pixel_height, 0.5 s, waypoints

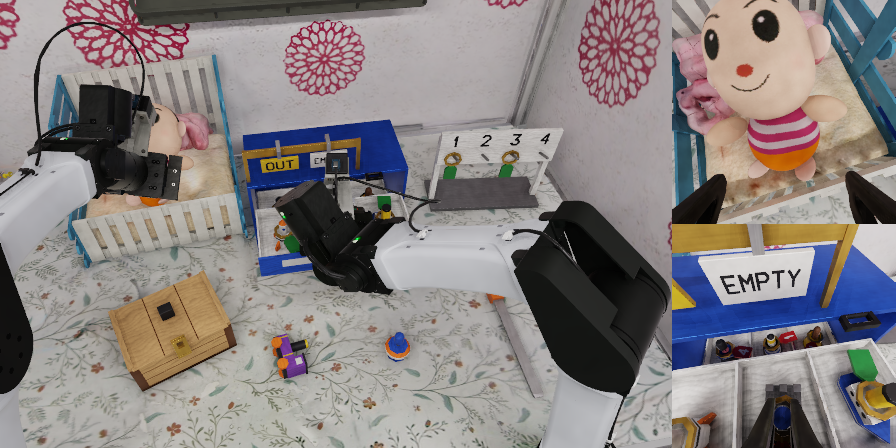R -1 604 542, 0 49 87, 100 0 0, 13. L -311 590 618, -8 73 68, 99 14 -4, 91. Camera 745, 0 76 66, 100 0 0

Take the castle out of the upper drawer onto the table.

R339195196501499499487 L145175155500500500501
